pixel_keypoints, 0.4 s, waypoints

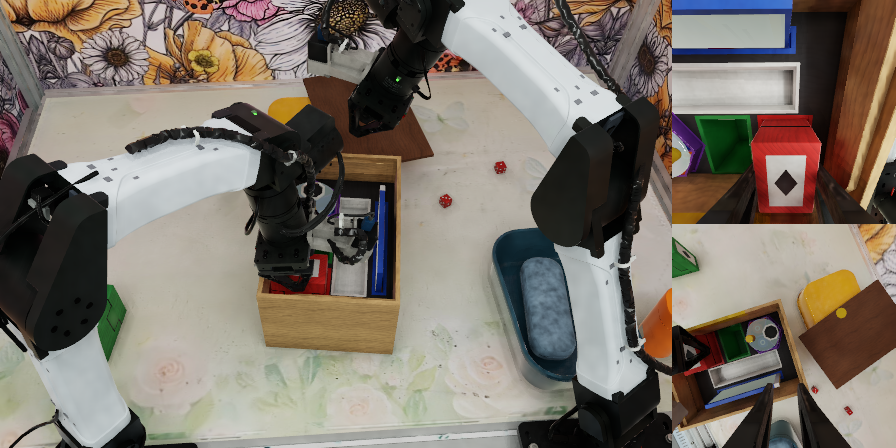R 34 -139 849, -39 44 81, 36 -74 57, 26. L -50 61 830, 15 62 77, -7 78 -62, 48. Camera 813, 0 -61 -79

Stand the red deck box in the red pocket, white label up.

R566265500518367499531332502 L444488511464579529466556496
